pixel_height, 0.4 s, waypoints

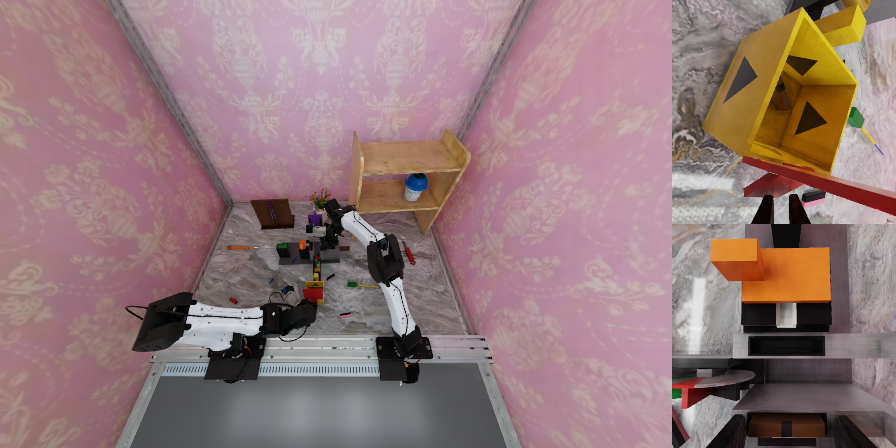R -61 800 515, -50 87 -3, -4 1 100, 54. L -84 834 244, 42 74 53, 67 -64 37, 11. Camera 898, 0 79 62, 100 0 0

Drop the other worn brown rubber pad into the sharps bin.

R322243105502500501499 L314306064500499499499
